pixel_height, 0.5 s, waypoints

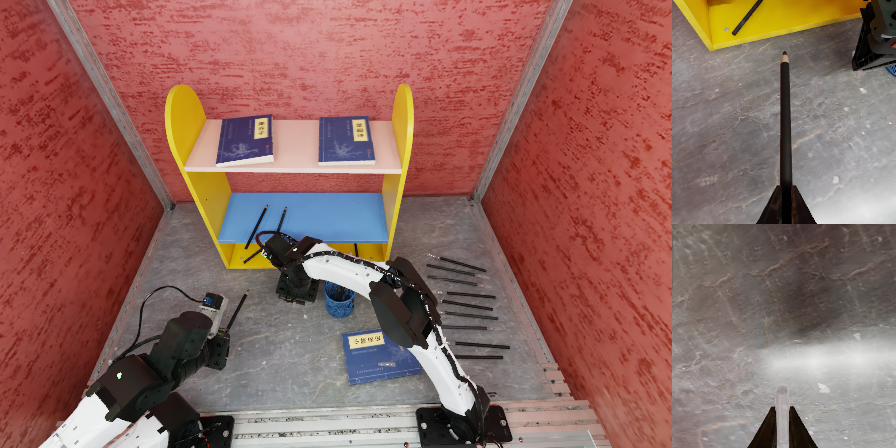R -115 794 424, -19 98 8, 97 20 -16, 9. L -259 709 293, 16 72 67, 97 1 -24, 7. Camera 855, 0 75 66, 100 0 0

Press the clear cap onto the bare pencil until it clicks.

R298266173517529548491 L224334146500500500493
